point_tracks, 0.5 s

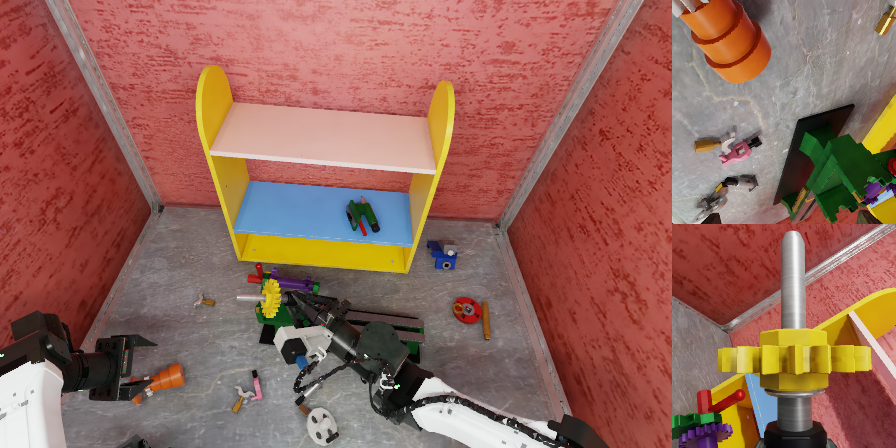R -75 141 646, -78 -52 35, 39 -84 -37, 27. L -367 273 691, 40 24 89, -5 -96 28, 63. Camera 882, 3 -66 -75
0: (347.1, 342.8, 0.604)
1: (290.9, 310.6, 0.654)
2: (299.9, 291.2, 0.637)
10: (85.7, 371.2, 0.585)
11: (150.8, 340.8, 0.702)
12: (146.5, 386.2, 0.679)

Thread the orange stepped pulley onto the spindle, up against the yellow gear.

0: (347.1, 342.8, 0.604)
1: (293.4, 305.2, 0.649)
2: (297.3, 296.9, 0.642)
10: (75.6, 373.1, 0.608)
11: (134.2, 351.6, 0.732)
12: (135.4, 394.0, 0.693)
